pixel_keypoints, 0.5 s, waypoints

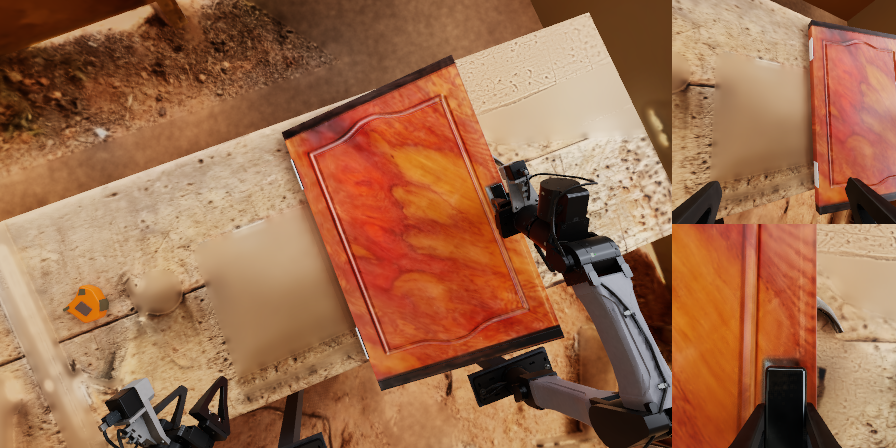R 359 -52 794, -13 -43 89, 93 -37 -4, 27. L -219 265 587, 16 -59 79, 85 -33 -41, 91. Camera 917, 6 -4 -100

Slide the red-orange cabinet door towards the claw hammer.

R707474537670445532679440533 L324865500390739498340754501
